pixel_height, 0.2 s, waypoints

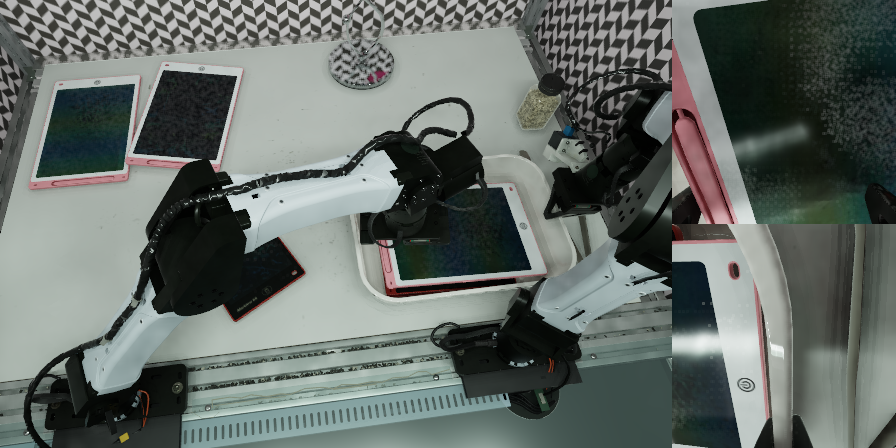R 373 642 357, -22 98 -1, 97 22 12, 7. L 114 645 315, 11 98 15, 99 -10 -4, 89. Camera 704, 0 89 46, 100 0 0

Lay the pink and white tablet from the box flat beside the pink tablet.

R550224052492499502493 L422228094532500489499
